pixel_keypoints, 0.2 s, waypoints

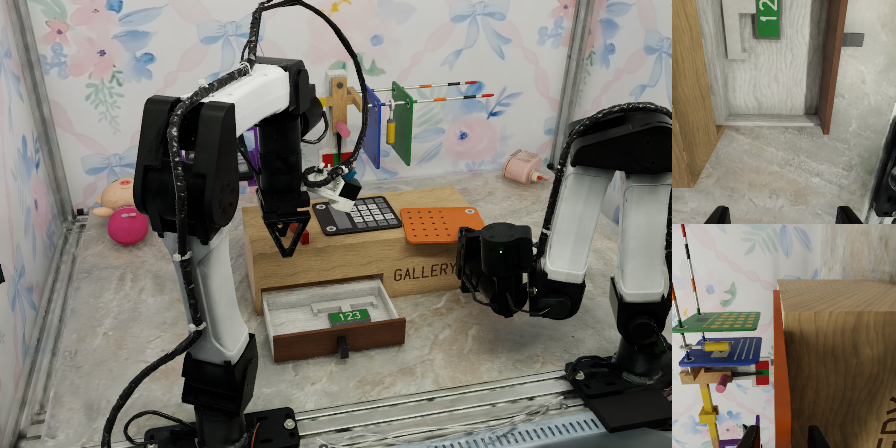R 217 25 1135, -16 -43 89, 1 90 44, 25. L -78 22 1004, 0 87 48, 23 47 -85, 52. Camera 701, 0 -87 -49

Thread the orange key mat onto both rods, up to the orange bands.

R651571504626504505624535502 L445412500452541498444504502
